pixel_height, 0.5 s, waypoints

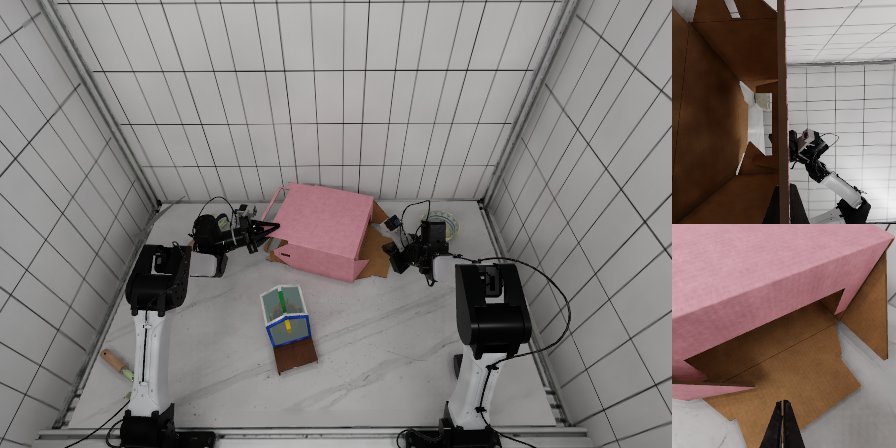R 136 812 609, -56 55 61, 72 -2 69, 0. L -185 775 660, 95 0 31, 0 -100 0, 3. Camera 898, -1 75 66, 100 1 0

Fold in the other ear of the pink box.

R397240068495500499500 L275228123500500500497
